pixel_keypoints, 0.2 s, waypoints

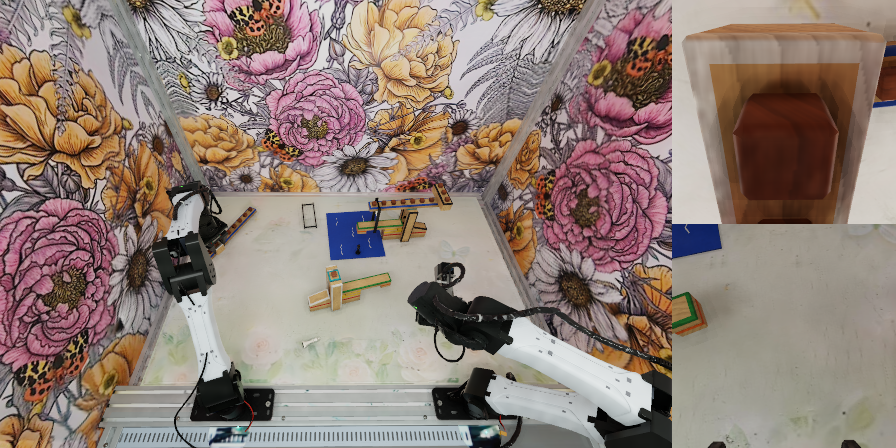R 243 200 741, 6 0 100, 99 11 -6, 54. L -395 78 974, 1 65 76, 56 -63 54, 31. Camera 866, 1 -64 -77

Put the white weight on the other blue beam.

R610640500582615500608620500 L367503512381534502377541518
